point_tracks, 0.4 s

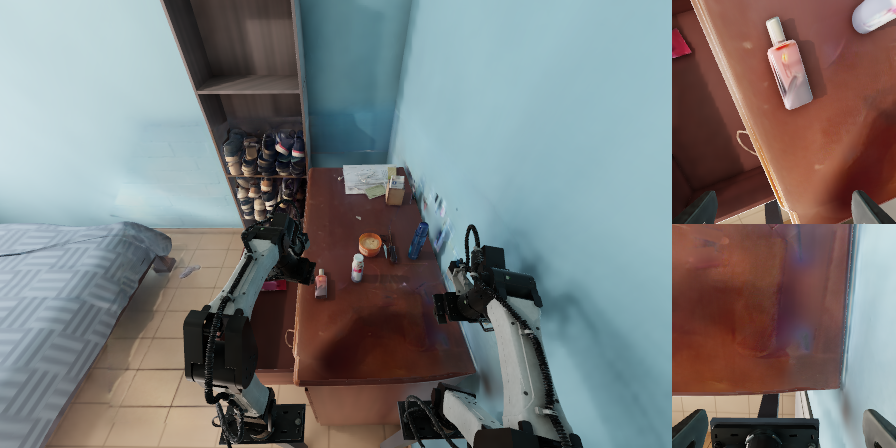R 308 232 665, 0 50 87, 100 -1 1, 93. L -110 164 777, 24 54 81, 94 9 -34, 80. Camera 839, 0 -70 -72
0: (476.5, 302.6, 0.561)
1: (432.9, 313.6, 0.664)
2: (475.9, 312.8, 0.665)
10: (283.8, 261.5, 0.680)
11: (314.8, 280.7, 0.760)
12: (285.5, 275.3, 0.794)

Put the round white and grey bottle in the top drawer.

0: (476.3, 302.7, 0.561)
1: (432.8, 313.6, 0.664)
2: (475.8, 312.8, 0.666)
10: (305.3, 249.5, 0.683)
11: (331.7, 268.0, 0.772)
12: (301.8, 261.4, 0.800)
